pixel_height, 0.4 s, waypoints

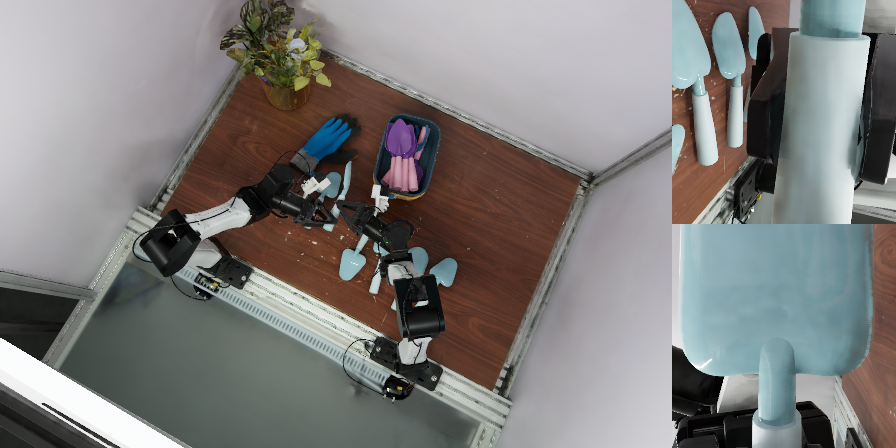R 17 1310 355, -81 1 59, 1 100 -1, 20. L -15 1315 311, 89 27 -36, 26 -96 -8, 52. Camera 1482, 0 97 23, 100 0 0

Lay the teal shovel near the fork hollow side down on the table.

R348219162494498476494 L316215181501499499501
